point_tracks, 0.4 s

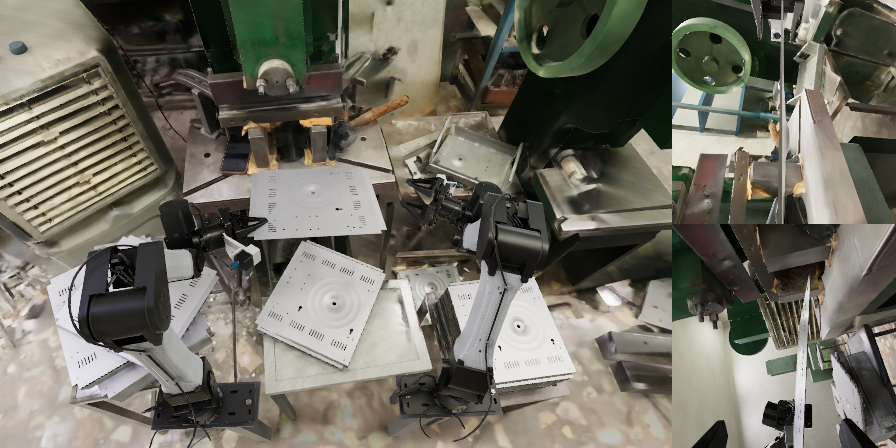R 181 -78 956, -88 -39 28, -10 71 70, 66. L -170 -4 875, 87 -30 39, -3 75 66, 2. Camera 880, 1 -54 -84
0: (454.1, 211.3, 0.923)
1: (412.3, 179.4, 0.926)
2: (404.4, 205.7, 0.986)
10: (210.2, 238.8, 0.829)
11: (262.7, 225.9, 0.883)
12: (261.8, 218.6, 0.868)

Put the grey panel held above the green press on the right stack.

0: (454.1, 211.4, 0.923)
1: (412.2, 179.6, 0.927)
2: (404.4, 205.5, 0.986)
10: (207.2, 231.2, 0.821)
11: (261.0, 217.1, 0.866)
12: (260.1, 211.4, 0.850)
